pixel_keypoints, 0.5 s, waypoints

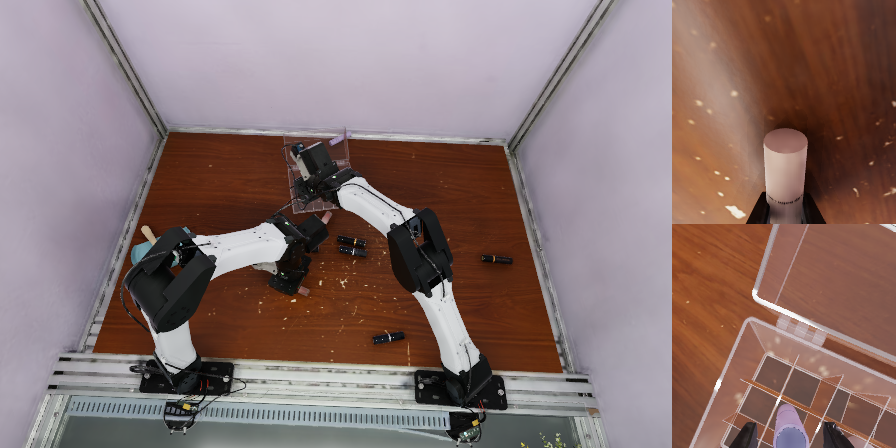R -85 -108 1019, -39 -10 92, 83 -47 30, 37. L -110 156 932, -3 53 85, 41 -77 49, 18. Camera 898, 2 -51 -86

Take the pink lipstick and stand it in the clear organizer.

R496474425465464423486448426 L423540459443573453435587458
